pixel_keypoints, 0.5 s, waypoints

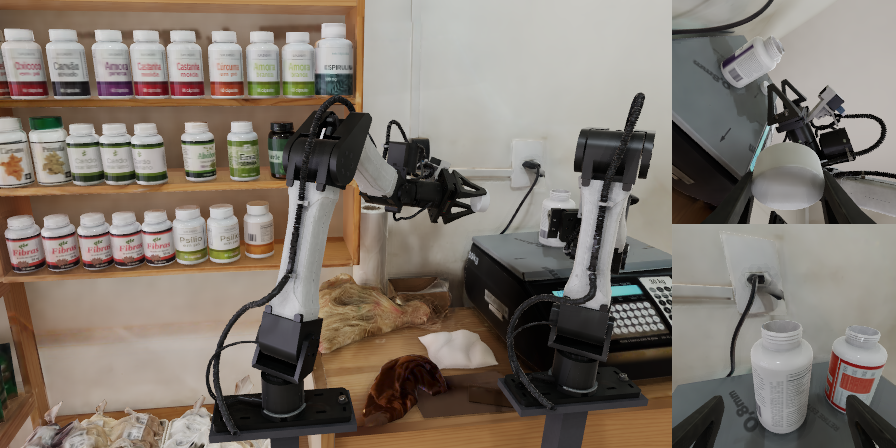R 527 -21 1078, 9 -34 94, 100 0 -9, 90. L 294 -50 1021, 98 9 19, 20 -69 -70, 48. Camera 604, 0 -95 -30

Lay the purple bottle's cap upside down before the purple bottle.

R769482397711448393743484428 L614452534673437505670436482
